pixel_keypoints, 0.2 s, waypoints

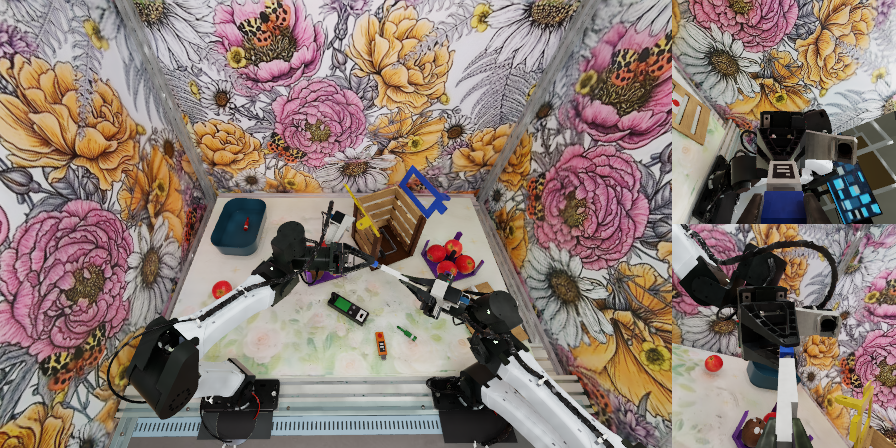R 156 126 643, -90 -43 10, 44 -88 18, 8. L 75 85 653, 100 4 -3, -2 -23 -97, 24. Camera 879, 1 -64 -77

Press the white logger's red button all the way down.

R618618500567589501570576499 L483552499535555503534557493
